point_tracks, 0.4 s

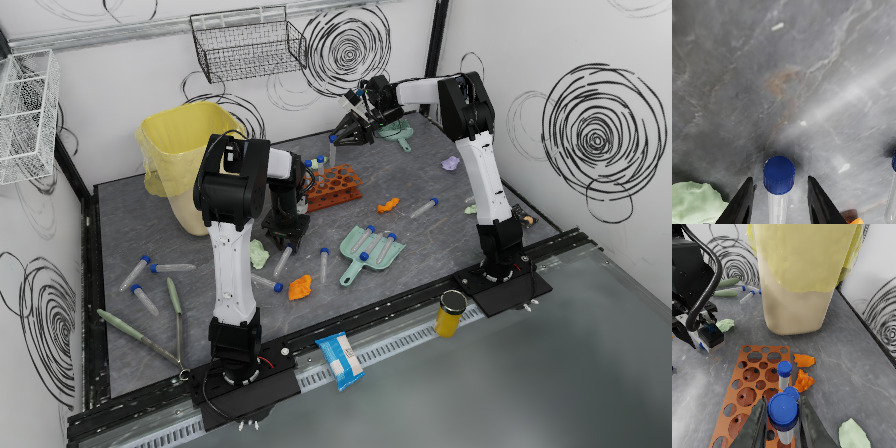R 0 -231 1151, -89 46 -6, -39 -66 64, 20. L -118 56 1051, 0 74 68, 96 20 -21, 35. Camera 792, 0 -72 -69
0: (374.8, 119.7, 1.159)
1: (338.8, 143.1, 1.138)
2: (333.1, 135.2, 1.164)
10: (284.6, 210.0, 0.970)
11: (299.0, 248.9, 1.045)
12: (278.2, 244.3, 1.057)

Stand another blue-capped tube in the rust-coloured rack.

0: (375.1, 121.2, 1.163)
1: (338.2, 143.2, 1.147)
2: (334.6, 138.2, 1.164)
10: (285.7, 211.1, 0.979)
11: (300.3, 248.6, 1.057)
12: (279.2, 243.9, 1.069)
